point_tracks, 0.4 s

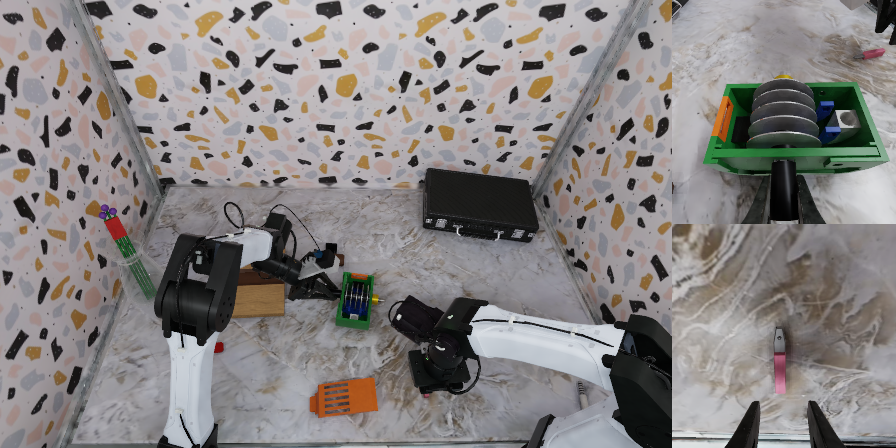R 188 317 796, -1 66 75, 99 -7 8, 34. L -10 159 922, 84 45 31, -15 73 -67, 18. Camera 848, 3 -66 -75
0: (442.7, 358.0, 0.705)
1: (416.7, 383.9, 0.793)
2: (443.0, 381.0, 0.798)
10: (286.6, 271.0, 0.885)
11: (330.5, 299.5, 0.909)
12: (333.1, 285.7, 0.934)

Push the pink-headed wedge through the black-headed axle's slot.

0: (438.2, 361.2, 0.725)
1: (412.0, 385.8, 0.813)
2: (437.8, 383.2, 0.818)
10: (286.5, 271.1, 0.885)
11: (330.7, 298.7, 0.911)
12: (333.0, 286.7, 0.932)
